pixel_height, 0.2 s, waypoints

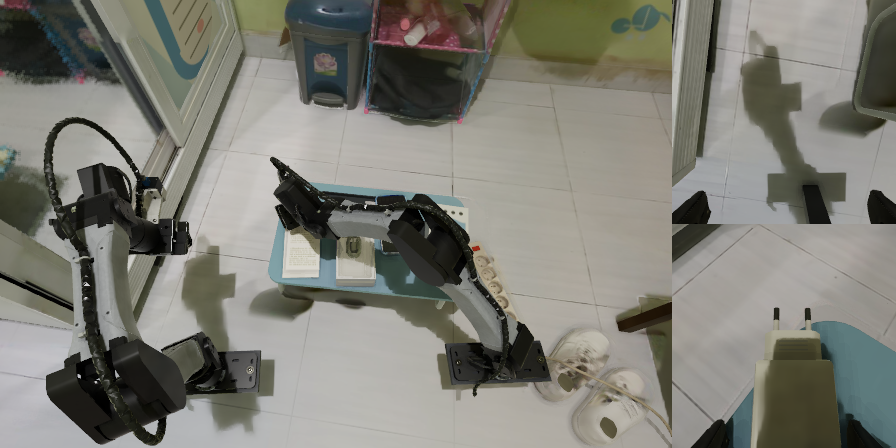R -115 837 524, -34 68 65, 87 -2 49, 67. L -349 678 333, -1 95 32, 100 0 3, 90. Camera 1061, 0 87 48, 100 0 0

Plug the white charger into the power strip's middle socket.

R294202228500500502499 L166243383500500500499
